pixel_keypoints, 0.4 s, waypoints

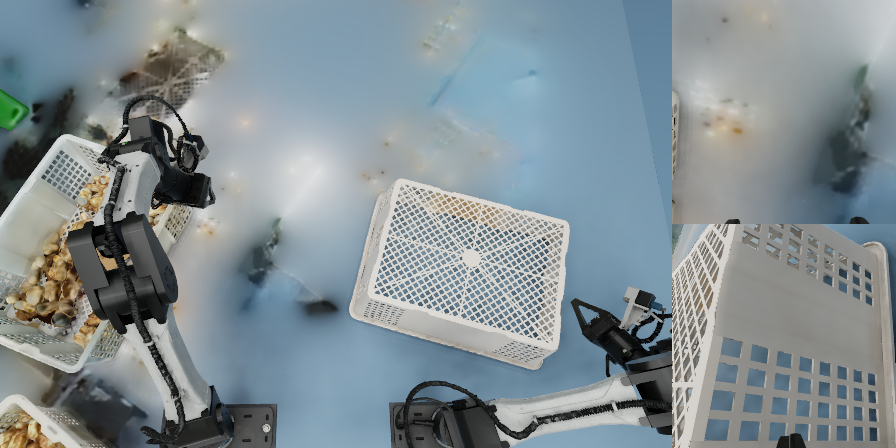R 529 176 929, -38 -62 69, 67 33 66, 0. L -297 -58 938, 20 20 96, 97 13 -23, 47. Camera 1059, 1 -36 -93

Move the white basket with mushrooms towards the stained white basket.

R786686500 L298442487337488488308471481
